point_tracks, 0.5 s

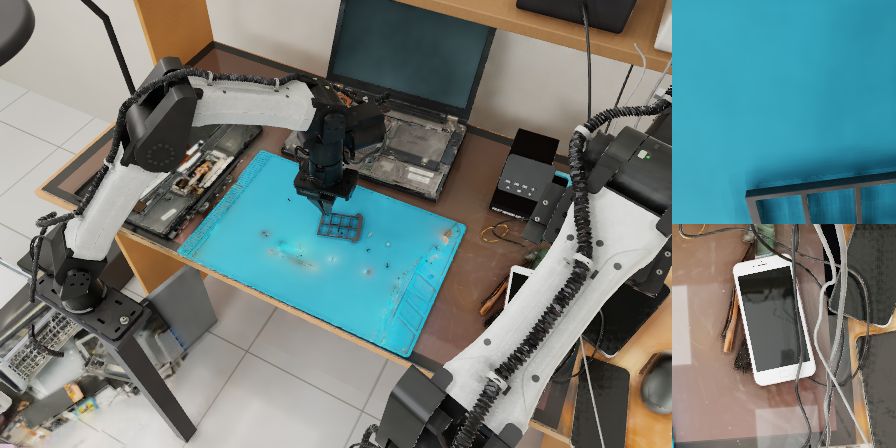R 291 28 617, 23 23 95, 85 42 -31, 94. L -16 -28 1002, 1 62 78, 94 25 -21, 3. Camera 809, 0 -61 -79
0: (613.7, 224.4, 0.504)
1: (539.1, 227.4, 0.635)
2: (637.2, 270.3, 0.599)
10: (325.8, 163.9, 0.908)
11: (333.1, 210.6, 0.999)
12: (321.6, 207.6, 1.004)

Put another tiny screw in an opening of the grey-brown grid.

0: (613.7, 224.4, 0.504)
1: (539.0, 227.2, 0.635)
2: (637.1, 270.2, 0.599)
10: (324.5, 167.7, 0.910)
11: (330.2, 213.3, 1.003)
12: (320.2, 210.6, 1.007)
